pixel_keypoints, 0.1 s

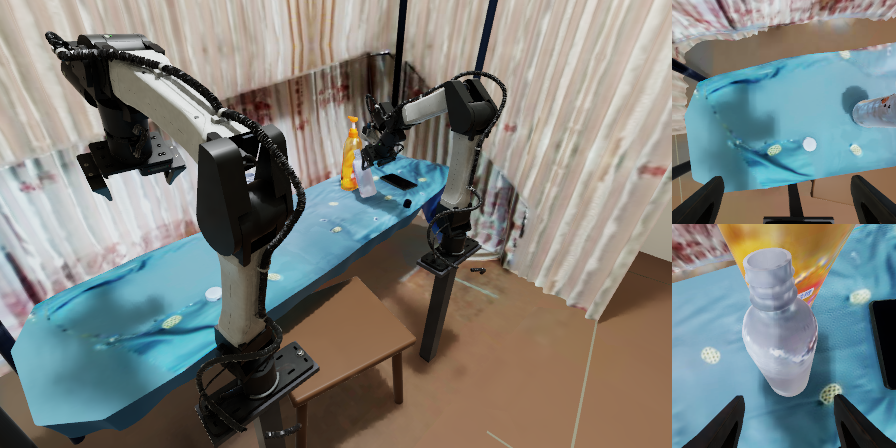R 128 -211 1182, -30 43 85, 86 -27 44, 66. L -352 -68 587, -33 54 78, 75 -35 56, 94. Camera 1017, 0 -86 -52

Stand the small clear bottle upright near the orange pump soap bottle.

R551385495522414492546403505 L294369500
